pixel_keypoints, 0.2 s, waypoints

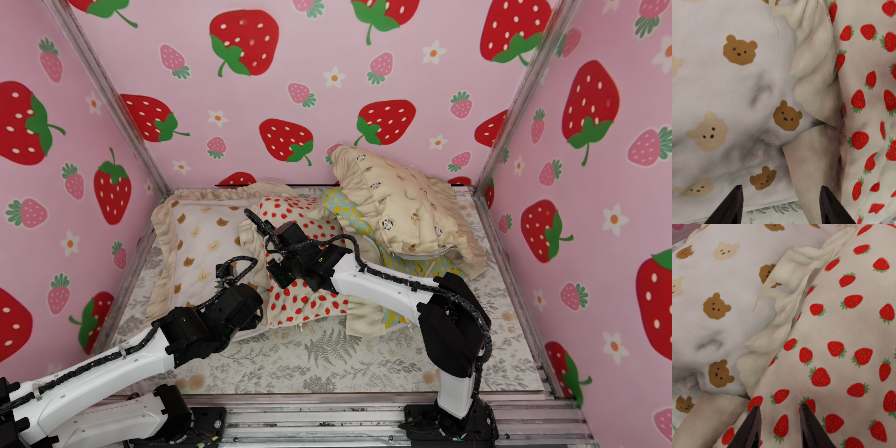R -143 96 823, -51 5 86, 68 -58 44, 28. L -226 193 787, -3 -7 100, 99 -15 2, 51. Camera 876, 0 -63 -78

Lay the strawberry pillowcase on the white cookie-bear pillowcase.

R480560437447556442466536445 L389628518420607517387612514
